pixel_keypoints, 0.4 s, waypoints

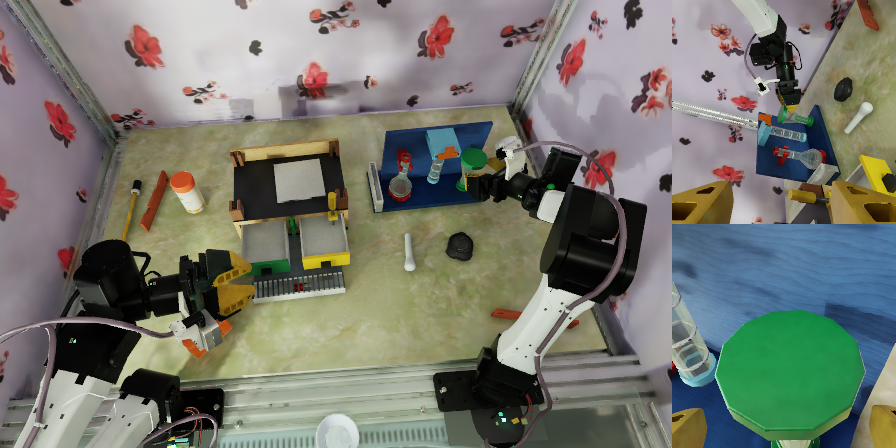R 334 -125 934, -54 -43 72, 81 -48 33, 71. L -139 85 620, 95 -16 26, -2 80 60, 43. Camera 841, -2 -52 -85

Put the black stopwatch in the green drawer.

R693481422637463461675455454 L328607500413606502408558498
